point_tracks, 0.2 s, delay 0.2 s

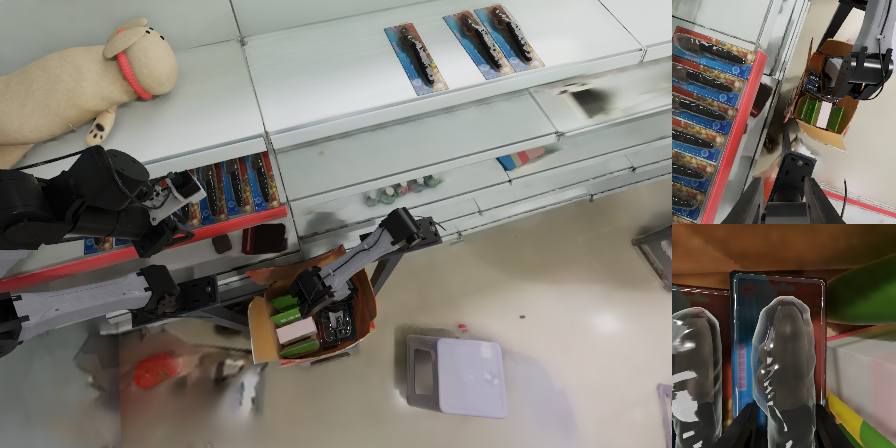R -28 357 1195, -23 68 70, -94 4 -34, 40. L -284 8 588, 35 12 93, 58 75 -31, 30. Camera 816, 0 -39 -92
0: (335.8, 302.0, 1.111)
1: (335.9, 316.8, 1.206)
2: (321.0, 319.0, 1.185)
10: (121.0, 220.0, 0.476)
11: (189.9, 238.7, 0.580)
12: (178.3, 218.4, 0.596)

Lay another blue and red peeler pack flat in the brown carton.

0: (336.3, 302.3, 1.128)
1: (331.9, 317.9, 1.215)
2: (327.0, 318.6, 1.208)
10: (120.7, 220.2, 0.476)
11: (189.7, 238.7, 0.580)
12: (178.1, 218.6, 0.595)
